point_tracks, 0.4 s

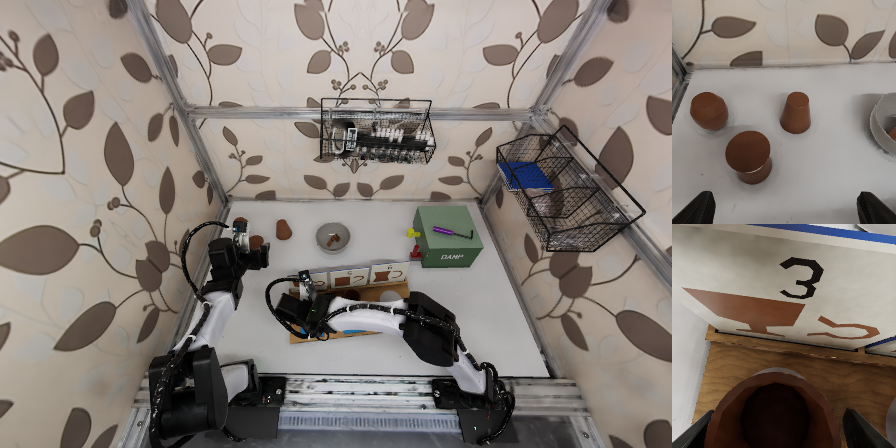R -78 247 869, -12 2 99, 97 -21 12, 76. L -258 67 870, 11 -40 91, 99 6 -10, 85. Camera 898, -1 -63 -77
0: (312.4, 314.6, 0.750)
1: (295.8, 306.5, 0.863)
2: (325.9, 299.1, 0.875)
10: (237.1, 265.8, 0.761)
11: (270.0, 246.4, 0.865)
12: (237.7, 244.2, 0.875)

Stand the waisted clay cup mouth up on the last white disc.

0: (313.2, 312.1, 0.707)
1: (294.7, 302.6, 0.819)
2: (326.5, 295.9, 0.833)
10: (240.7, 257.6, 0.814)
11: (267.0, 243.1, 0.931)
12: (235.1, 245.4, 0.928)
